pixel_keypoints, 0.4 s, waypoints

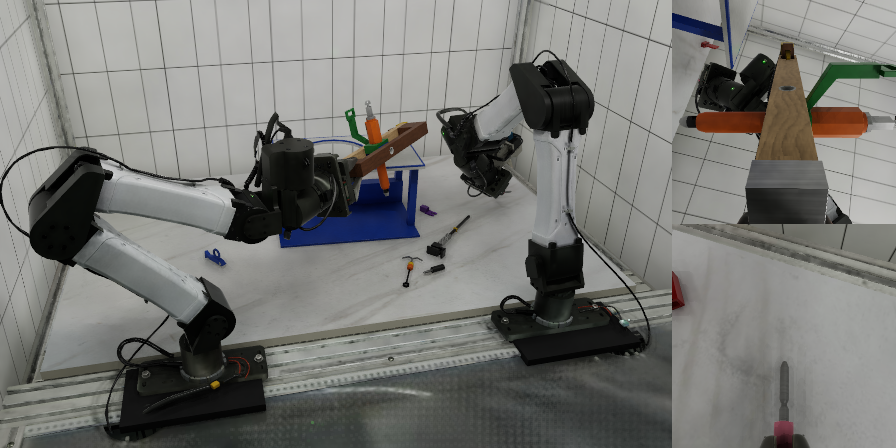R 378 -78 1405, 56 33 76, 61 46 -65, 8. L 28 -93 1030, 53 -40 75, -22 -92 -34, 24. Camera 685, 0 -87 -49

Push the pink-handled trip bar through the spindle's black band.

R662409406647451420654459428 L478457500516410504518426496
